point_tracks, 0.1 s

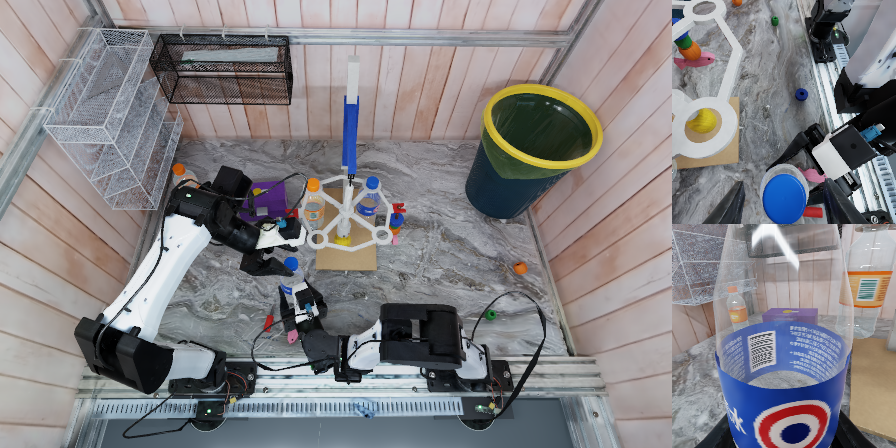R -102 149 868, -40 -79 47, 91 -30 28, 51. L -96 75 757, 72 45 52, -11 82 -56, 51. Camera 947, 1 -50 -86
0: (312.0, 333.8, 0.812)
1: (278.7, 292.2, 0.858)
2: (307.1, 281.7, 0.878)
10: (239.5, 235.0, 0.694)
11: (286.4, 275.8, 0.737)
12: (292.5, 245.6, 0.777)

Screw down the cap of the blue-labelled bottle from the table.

0: (312.1, 333.8, 0.812)
1: (286.9, 289.1, 0.864)
2: (299.4, 284.5, 0.872)
10: (240.9, 237.1, 0.698)
11: (287.4, 277.0, 0.743)
12: (293.1, 247.3, 0.782)
